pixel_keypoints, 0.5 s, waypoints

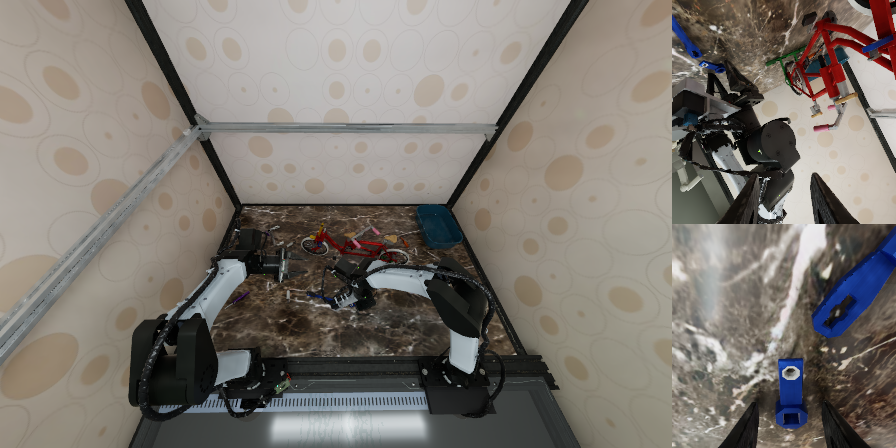R 93 292 774, 6 62 79, -33 -73 60, 46. L -104 136 670, 89 12 45, 1 -97 23, 37. Camera 793, 1 -65 -76

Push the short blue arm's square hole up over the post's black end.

R526598500525619518523611483 L431560500469547502468577498
